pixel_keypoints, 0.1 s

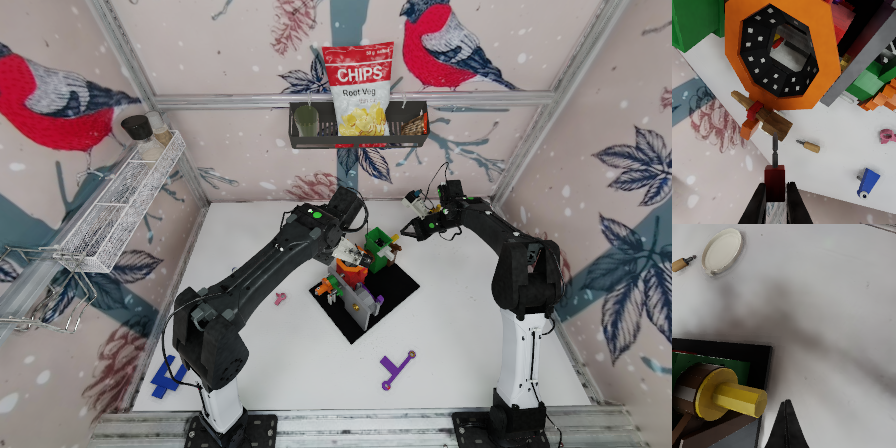R 222 24 907, -65 26 71, 65 -28 71, 0. L -23 52 736, -3 16 99, -46 87 -16, 13. Camera 798, -1 -65 -76

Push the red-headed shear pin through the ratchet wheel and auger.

R601496500566512500569510500 L488540466482552470487543469
